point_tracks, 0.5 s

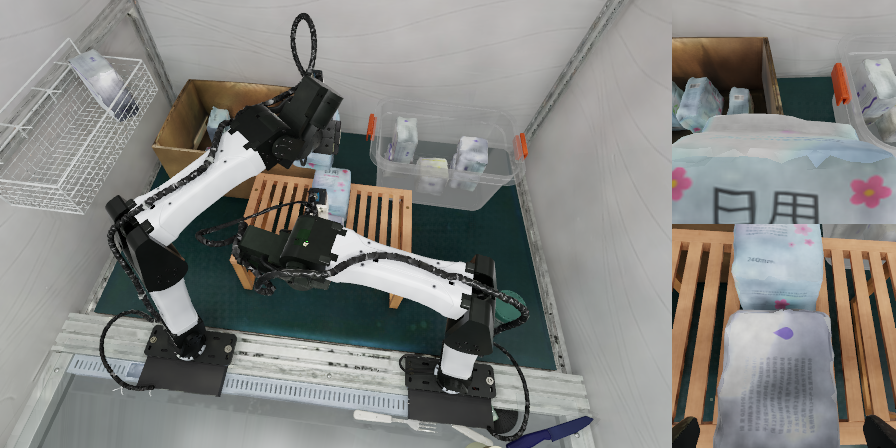R -31 36 711, 10 -19 98, 99 9 -8, 91. L -42 -199 753, 12 -36 93, 99 15 -7, 74. Camera 879, 3 -53 -85
0: (310.0, 258.9, 0.594)
1: (293.1, 239.2, 0.716)
2: (347.9, 244.5, 0.707)
10: (304.4, 137.3, 0.642)
11: (338.0, 132.7, 0.749)
12: (294.3, 127.0, 0.756)

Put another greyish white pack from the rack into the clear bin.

0: (312.7, 258.6, 0.654)
1: (296.0, 239.9, 0.776)
2: (347.0, 246.1, 0.768)
10: (304.7, 137.9, 0.643)
11: (335.4, 133.2, 0.752)
12: (297.0, 128.1, 0.758)
